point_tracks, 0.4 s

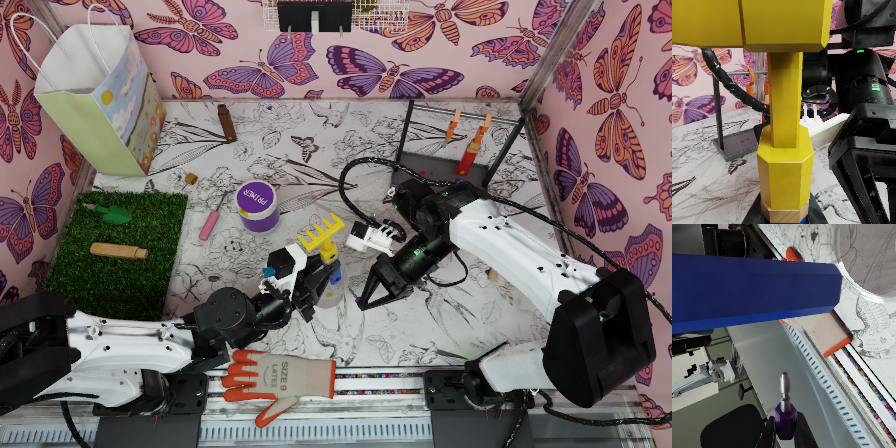R 51 133 693, -69 68 26, 46 12 88, 11. L -11 62 680, 78 -57 25, 61 66 -44, 20. Camera 849, 2 -48 -88
0: (418.9, 256.1, 0.662)
1: (362.4, 303.6, 0.680)
2: (369.6, 302.7, 0.707)
10: (269.5, 306.7, 0.649)
11: (337.1, 270.3, 0.671)
12: (322.3, 253.4, 0.688)

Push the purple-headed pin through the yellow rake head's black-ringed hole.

0: (426.3, 273.9, 0.622)
1: (356.5, 305.9, 0.651)
2: (361.7, 306.8, 0.668)
10: (262.3, 295.0, 0.663)
11: (331.0, 264.1, 0.668)
12: (323.4, 251.6, 0.684)
